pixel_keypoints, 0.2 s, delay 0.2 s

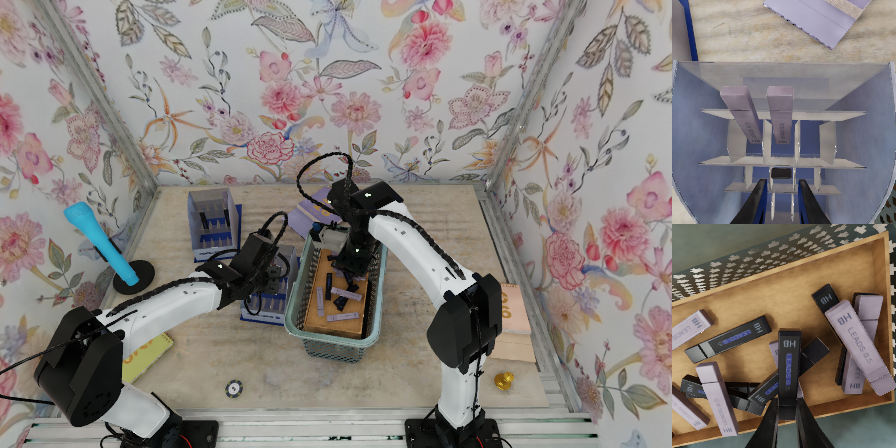R 40 105 811, -10 59 80, 44 -69 57, 12. L -175 129 898, 8 5 100, 99 11 -8, 22. Camera 884, -1 -63 -78

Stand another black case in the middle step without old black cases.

R527519481515568487520556482 L415581486438574488424572487
